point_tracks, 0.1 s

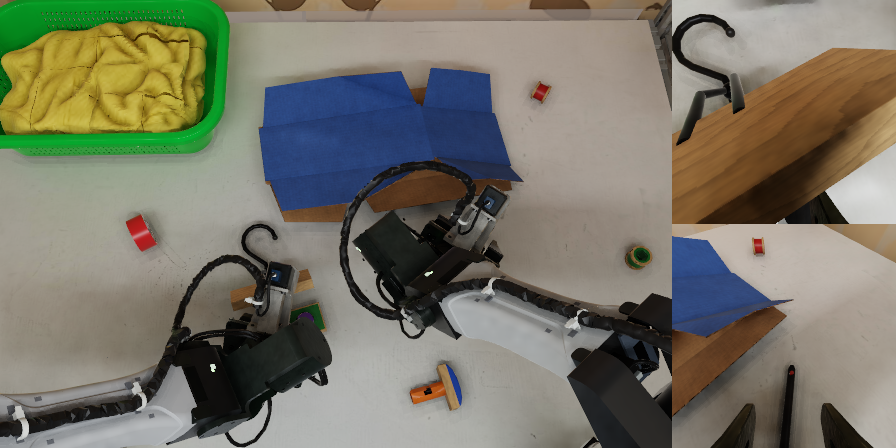R 187 18 830, 51 -37 78, 79 55 -26, 47. L -72 138 816, 16 -21 96, 97 20 -12, 35. Camera 834, -1 -40 -92
0: (440.5, 275.6, 0.737)
1: (452.9, 223.6, 0.839)
2: (495.3, 251.3, 0.822)
10: (255.8, 366.8, 0.701)
11: (302.0, 332.1, 0.813)
12: (262.0, 322.8, 0.819)

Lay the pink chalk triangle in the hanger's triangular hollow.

0: (439.2, 277.4, 0.735)
1: (451.2, 225.1, 0.837)
2: (493.2, 252.1, 0.820)
10: (255.8, 367.9, 0.698)
11: (303.7, 333.5, 0.810)
12: (259.9, 323.5, 0.817)
